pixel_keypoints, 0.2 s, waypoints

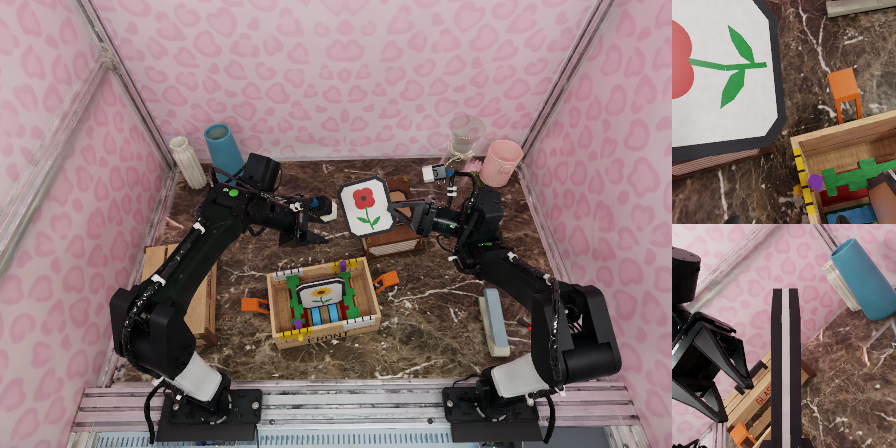R 125 -35 826, -94 -26 20, 27 -25 93, 12. L -28 15 818, 79 27 56, -4 92 -39, 43. Camera 940, -2 -55 -83

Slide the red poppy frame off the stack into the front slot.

R610508469553487477554482462 L420495428473547422480496419
